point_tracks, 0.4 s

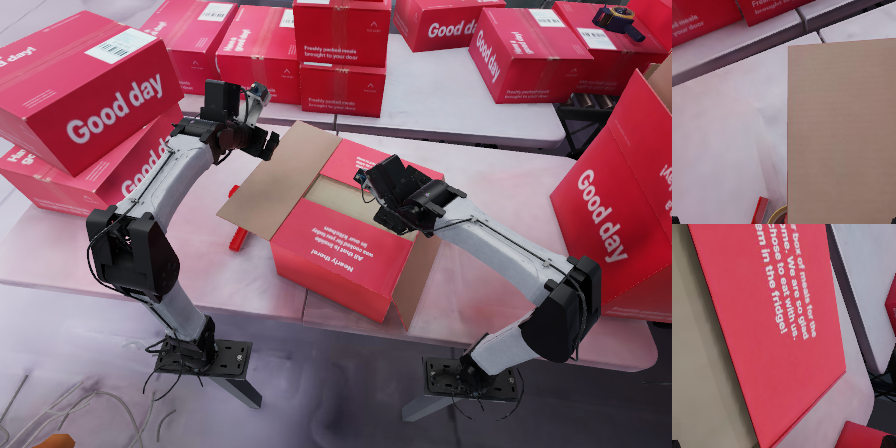R 155 -66 798, 17 -23 96, 50 -81 -29, 94. L -189 -221 846, 22 -26 94, 88 46 -8, 94. Camera 864, 3 -57 -82
0: (403.6, 205.2, 0.684)
1: (389.5, 215.9, 0.815)
2: (416.9, 174.8, 0.782)
10: (235.0, 134.9, 0.733)
11: (279.3, 144.7, 0.842)
12: (239.0, 124.1, 0.850)

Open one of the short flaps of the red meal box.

0: (402.9, 201.8, 0.687)
1: (389.5, 211.5, 0.819)
2: (417.3, 170.5, 0.782)
10: (233.2, 135.0, 0.735)
11: (278.5, 144.8, 0.842)
12: (238.9, 123.6, 0.853)
